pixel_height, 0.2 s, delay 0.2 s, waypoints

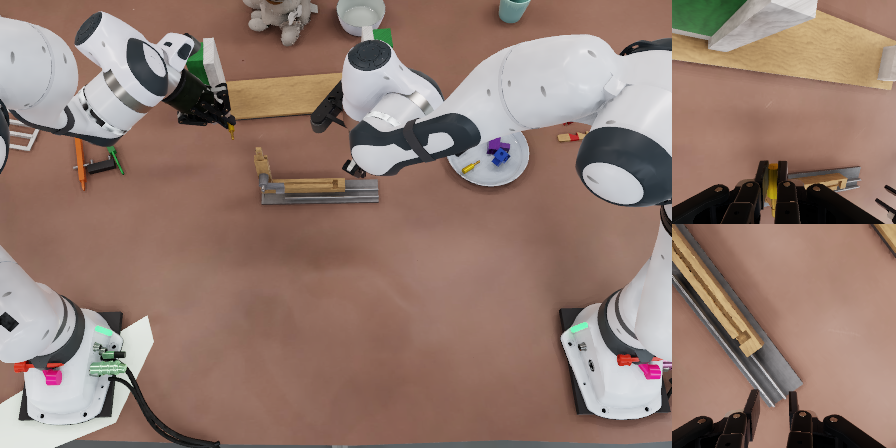R 50 1137 645, -1 100 1, 56 0 83, 28. L -238 1096 735, 51 86 6, 84 -51 20, 11. Camera 1232, -1 91 41, 100 1 0

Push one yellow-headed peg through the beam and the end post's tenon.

R346172075500466499499 L248139096503507493489
